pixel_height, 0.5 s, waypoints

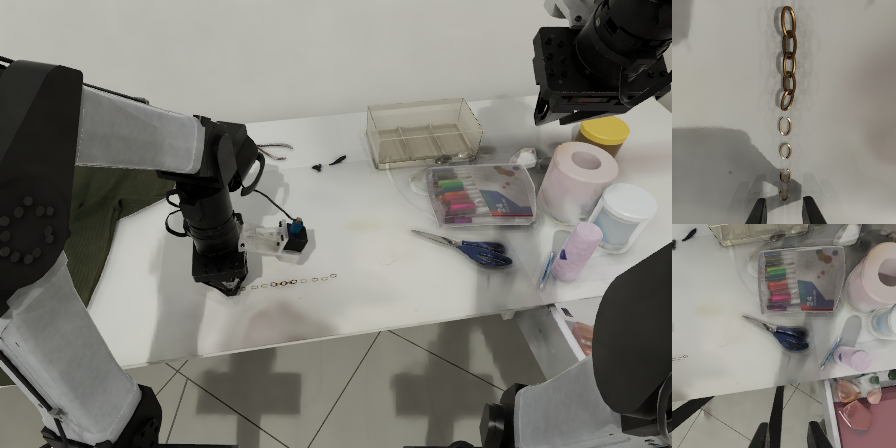R 221 266 400, -2 90 43, 100 2 0, 23. L -156 541 388, -1 100 -1, 17 -1 -98, 23. Camera 560, 0 73 68, 100 1 0

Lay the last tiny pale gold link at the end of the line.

R555114294500500500501 L210251087500477501501
